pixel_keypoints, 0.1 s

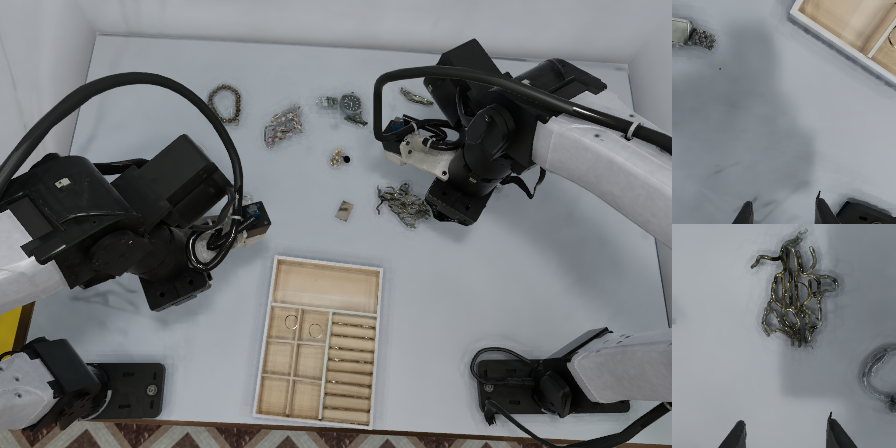R 149 -30 654, -10 30 95, 52 -80 30, 40. L -176 54 595, 5 25 97, 42 87 -25, 29. Camera 702, 3 -32 -95

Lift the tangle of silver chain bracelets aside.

R611394529576479523595422525 L284521502340583501321526502
